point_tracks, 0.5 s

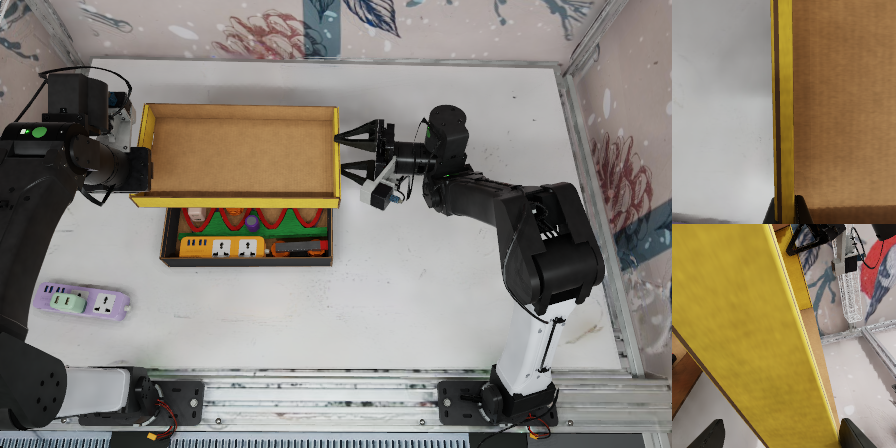R 9 -122 798, -99 -7 8, -1 -65 -76, 67. L -325 -78 740, -4 1 100, 100 0 4, 9. Camera 847, 2 -38 -92
0: (410.0, 158.5, 0.788)
1: (341.4, 172.5, 0.831)
2: (341.2, 134.7, 0.764)
10: (101.6, 165.9, 0.620)
11: (145.8, 176.0, 0.740)
12: (128.1, 175.9, 0.739)

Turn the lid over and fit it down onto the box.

0: (426.7, 175.2, 0.772)
1: (354.8, 185.5, 0.811)
2: (357.9, 158.4, 0.733)
10: (96.1, 196.5, 0.610)
11: (139.6, 205.0, 0.730)
12: (127.0, 204.9, 0.729)
